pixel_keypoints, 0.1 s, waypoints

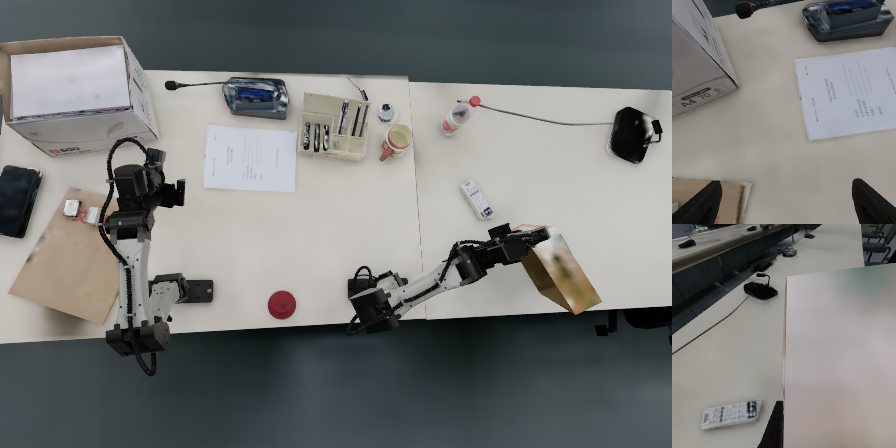R 505 30 1096, 82 -28 49, 37 92 -10, 5. L -454 -118 1085, -1 -50 87, 98 18 11, 94. Camera 1331, 14 -15 -98

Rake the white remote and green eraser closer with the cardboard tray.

R662537495688511495690520496 L312464500353440500306426500
